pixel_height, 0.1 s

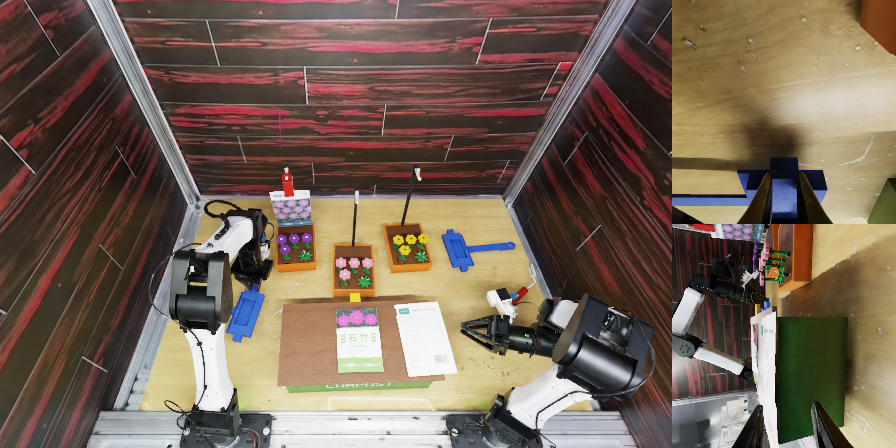R 313 791 315, -91 26 31, 29 96 3, 36. L -235 862 468, -7 98 -19, 98 3 -18, 19. Camera 914, 0 78 63, 100 0 0

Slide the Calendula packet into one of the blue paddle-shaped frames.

R463325131500506508501 L255287052500500500490
